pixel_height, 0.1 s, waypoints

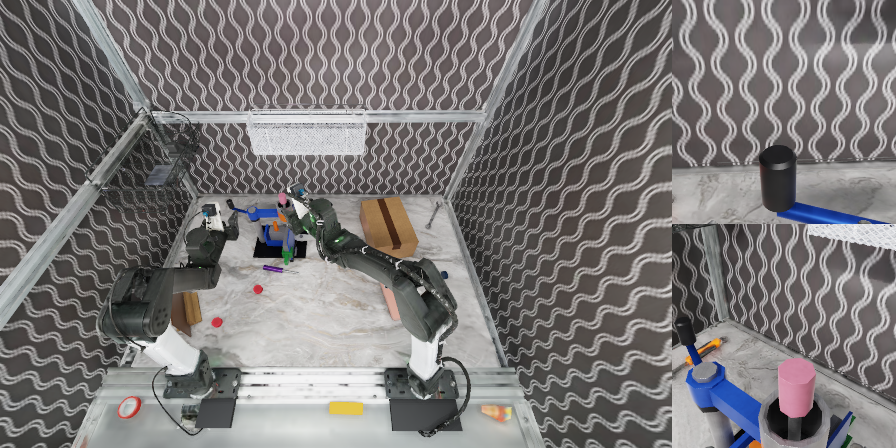R -134 610 545, -64 18 75, 76 1 65, 54. L -362 683 576, 4 3 100, 100 -1 -4, 55. Camera 883, 0 79 62, 100 -1 0

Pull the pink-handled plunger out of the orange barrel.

R291206274500500499501 L224213211504500501501
